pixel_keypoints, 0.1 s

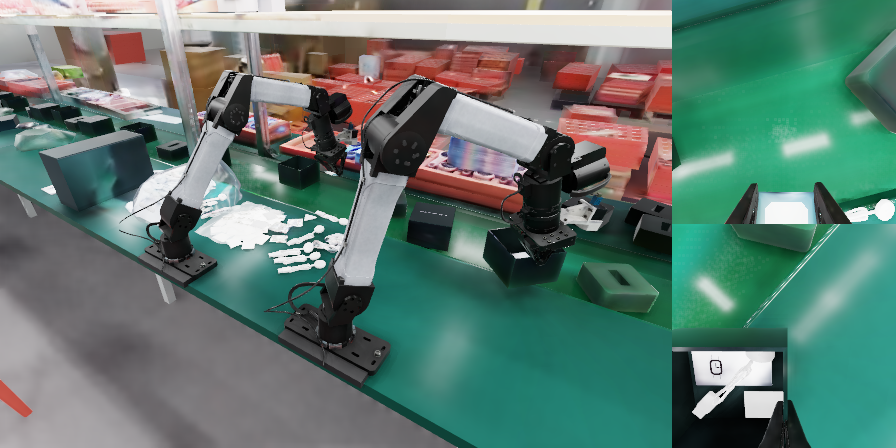R 395 69 708, 29 77 56, 16 54 -82, 2. L -3 -167 1146, 24 71 66, 66 38 -65, 41. Camera 545, -1 -86 -52

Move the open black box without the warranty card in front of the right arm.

R707498449702570450707578455 L481356509498409513487402507
